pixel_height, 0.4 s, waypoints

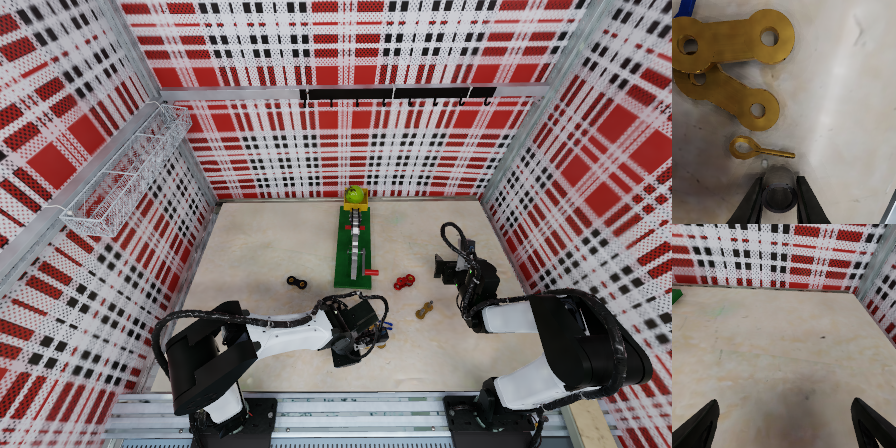R 363 707 447, 7 34 94, 100 -7 -5, 93. L 29 785 194, 20 98 2, 18 -1 -98, 22. Camera 806, -1 77 64, 100 1 0

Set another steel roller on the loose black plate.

R453257099 L341314055501521498485
